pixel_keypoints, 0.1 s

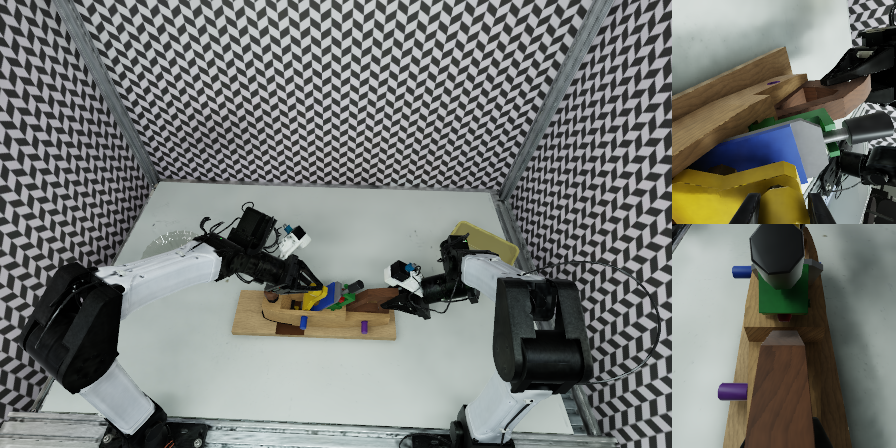R 112 173 799, -87 29 40, 4 -76 65, 22. L -50 139 776, 80 42 43, 56 -29 -77, 27. Camera 817, 1 -65 -76

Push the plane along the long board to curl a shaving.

R601596500550619509549607491 L429564500479595514475592490
